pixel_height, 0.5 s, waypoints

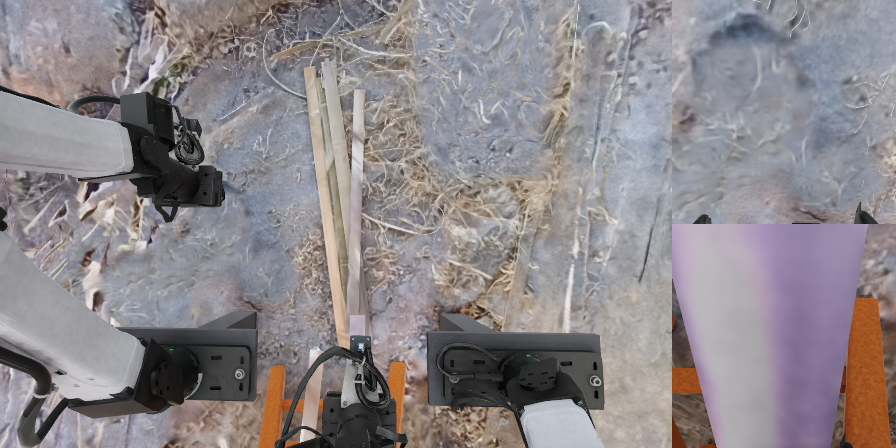R 2 603 -231, -2 100 -5, 100 1 -2, 47. L -281 655 114, 0 100 -3, 100 0 0, 59. Camera 865, -5 99 9, 100 5 0

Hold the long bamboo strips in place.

R357389321500500500501 L204196210500500501501
